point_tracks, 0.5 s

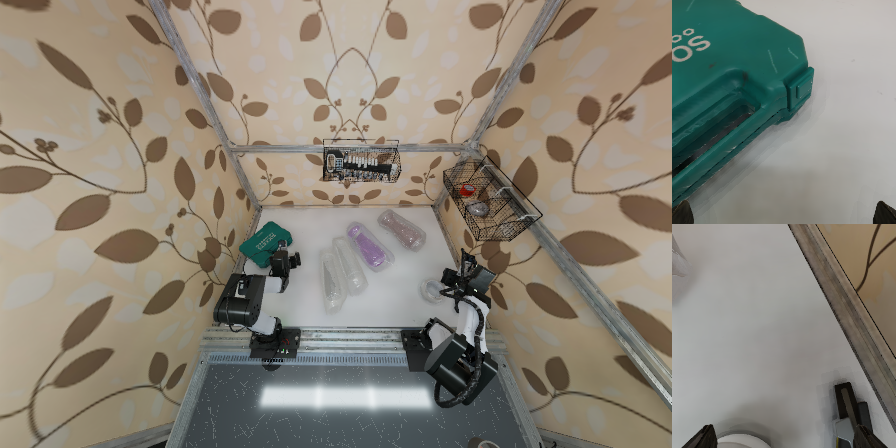R 514 223 819, 28 -8 96, 93 29 -24, 72. L -252 159 965, -14 -33 94, 99 -11 10, 95. Camera 906, -2 -62 -78
0: (464.4, 286.0, 0.704)
1: (442.7, 271.4, 0.831)
2: (465.6, 278.8, 0.808)
10: (284.0, 267.6, 0.853)
11: (298.1, 253.4, 0.971)
12: (275.4, 256.4, 0.959)

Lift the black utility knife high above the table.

0: (475.0, 291.8, 0.699)
1: (449.3, 285.7, 0.824)
2: (471.2, 293.4, 0.803)
